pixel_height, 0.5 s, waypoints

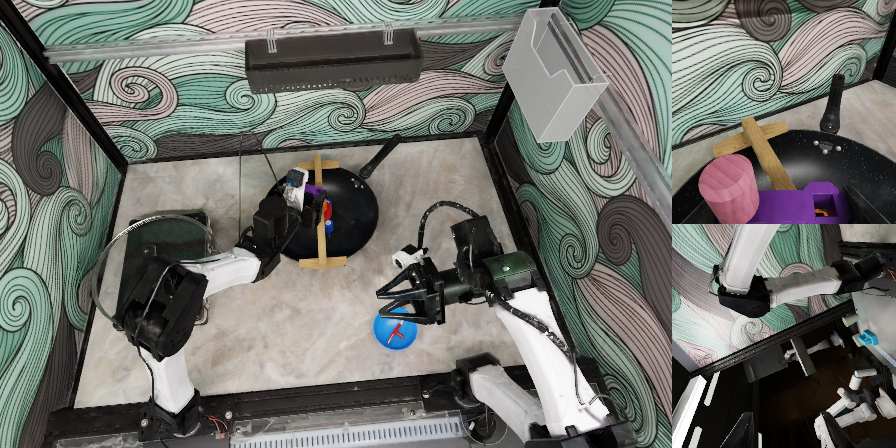R 67 639 231, -97 8 -22, 16 90 -39, 39. L -84 791 574, 40 20 89, 91 0 -41, 68. Camera 968, -2 86 52, 100 3 0

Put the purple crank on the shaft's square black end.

R386303329500500500499 L310195155500500500459
